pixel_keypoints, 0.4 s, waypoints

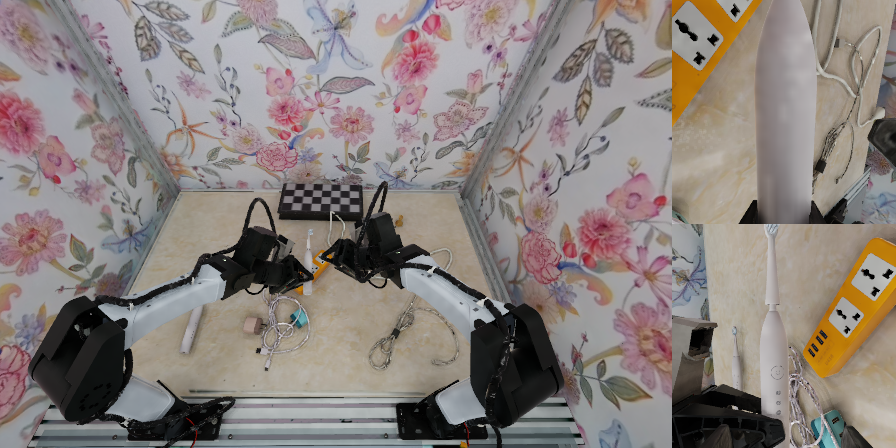R -12 99 740, -74 15 65, 62 51 59, 55. L -77 147 749, 71 25 65, 67 -53 -53, 23. Camera 796, 1 -63 -77

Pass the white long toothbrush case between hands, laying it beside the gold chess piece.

R530549496483542491503563500 L435571501477577502473581488
